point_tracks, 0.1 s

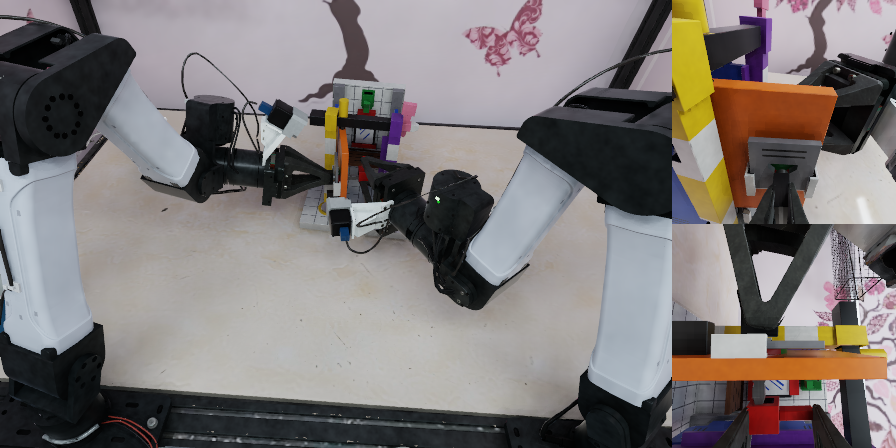R 50 -80 672, -52 -61 59, 3 -71 -71, 40. L -23 -76 680, 98 9 15, 6 64 -77, 10. Camera 543, 3 -72 -69
0: (416.3, 219.4, 0.601)
1: (366.2, 187.5, 0.693)
2: (369.4, 157.3, 0.651)
10: (244.8, 168.0, 0.661)
11: (322.1, 181.6, 0.668)
12: (321.4, 171.3, 0.691)

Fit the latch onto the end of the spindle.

0: (421.6, 220.5, 0.600)
1: (370.4, 179.4, 0.677)
2: (371.4, 169.4, 0.663)
10: (244.9, 168.1, 0.662)
11: (322.0, 179.9, 0.672)
12: (321.6, 172.9, 0.687)
